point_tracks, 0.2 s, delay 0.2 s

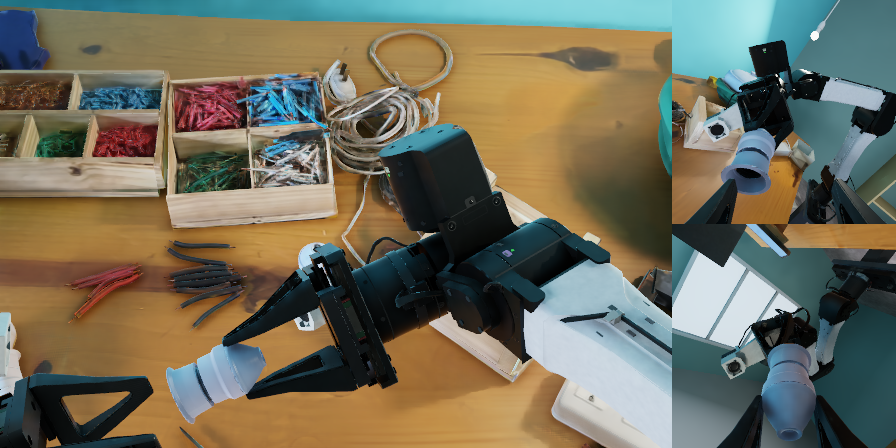R -61 98 579, -91 41 -11, 40 91 11, 38. L -131 129 535, 91 -38 15, 28 33 -90, 69. Camera 792, 4 -55 -84
0: (402.2, 291.8, 0.591)
1: (234.1, 325.2, 0.575)
2: (267.3, 398.0, 0.582)
10: (-42.3, 497.4, 0.518)
11: (141.0, 459.7, 0.495)
12: (132.8, 385.4, 0.575)

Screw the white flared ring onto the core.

0: (401.2, 287.4, 0.567)
1: (229.9, 332.4, 0.540)
2: (257.8, 393.6, 0.550)
10: (-44.6, 498.5, 0.515)
11: (138.9, 459.2, 0.492)
12: (129.0, 380.8, 0.571)
